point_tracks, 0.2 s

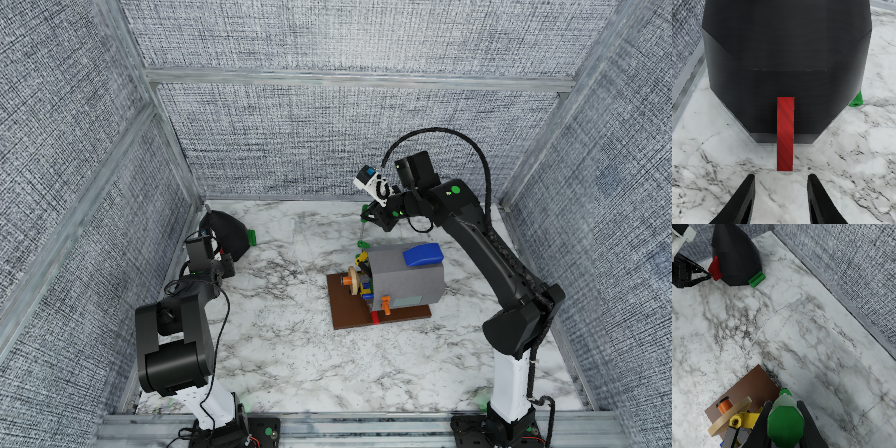R 77 -26 804, -60 12 79, 57 -63 53, 18. L -344 114 960, -17 -9 98, 97 -22 14, 38. Camera 900, 3 -63 -78
0: (404.0, 205.5, 0.709)
1: (363.0, 218.2, 0.794)
2: (370.8, 208.9, 0.814)
10: (211.2, 272.1, 0.842)
11: (229.7, 260.3, 0.964)
12: (209.8, 264.9, 0.956)

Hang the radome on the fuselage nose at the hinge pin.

0: (404.0, 205.5, 0.710)
1: (364.3, 216.6, 0.798)
2: (369.5, 210.5, 0.811)
10: (211.3, 272.0, 0.842)
11: (229.5, 260.1, 0.964)
12: (210.0, 264.5, 0.956)
